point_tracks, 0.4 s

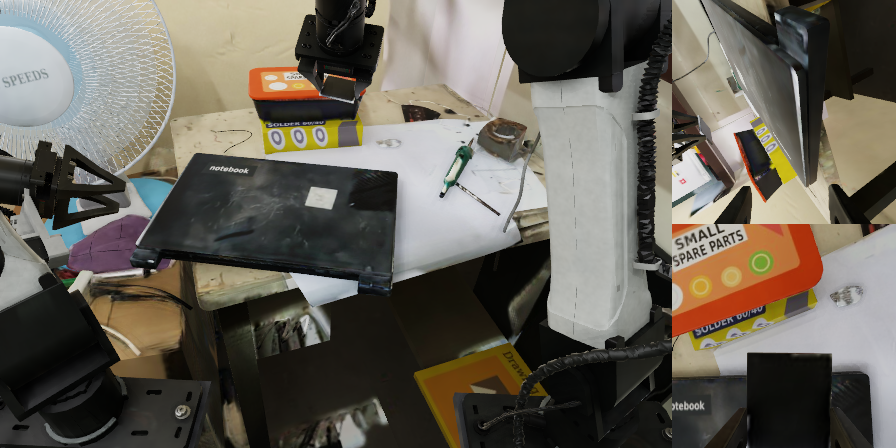R 5 -195 642, 0 37 93, 98 19 -8, 50. L -296 -36 600, 85 14 51, -50 51 70, 47. Camera 439, 3 -74 -67
0: (340.2, 18.8, 0.531)
1: (315.3, 81.8, 0.645)
2: (363.4, 90.2, 0.639)
10: (0.9, 179.3, 0.539)
11: (108.4, 209.9, 0.623)
12: (116.2, 182.0, 0.576)

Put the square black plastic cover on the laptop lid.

0: (306.1, 48.2, 0.518)
1: (289.7, 108.4, 0.632)
2: (337.2, 114.7, 0.626)
10: (1.0, 179.3, 0.539)
11: (108.3, 210.1, 0.624)
12: (116.2, 182.0, 0.576)
